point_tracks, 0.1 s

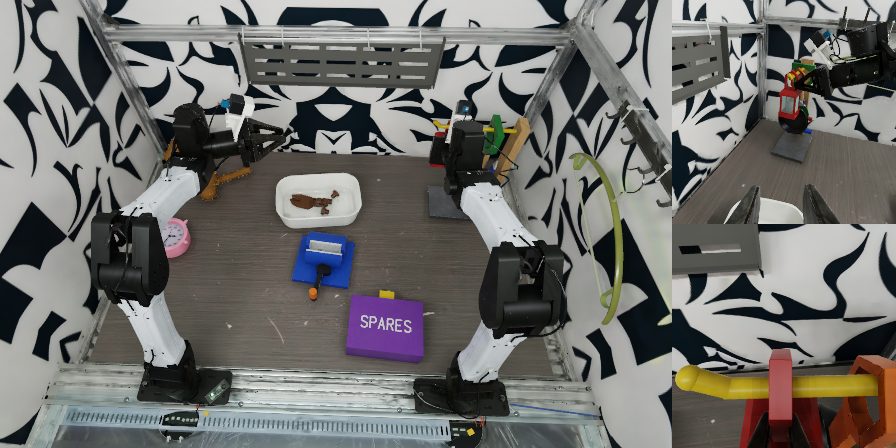R 275 -208 925, 11 -56 82, 99 11 -5, 10. L -127 -197 846, 97 -19 15, 24 79 -57, 28. Camera 925, 0 -57 -82
0: (456.6, 159.2, 0.826)
1: (442.8, 137.8, 0.926)
2: (455.2, 139.0, 0.924)
10: (224.0, 144.2, 0.828)
11: (280.4, 142.9, 0.833)
12: (277.0, 128.7, 0.860)

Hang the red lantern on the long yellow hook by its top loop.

0: (457.1, 161.6, 0.826)
1: (444.9, 139.5, 0.924)
2: (453.2, 140.2, 0.923)
10: (224.1, 144.3, 0.828)
11: (280.5, 143.0, 0.833)
12: (277.1, 128.8, 0.860)
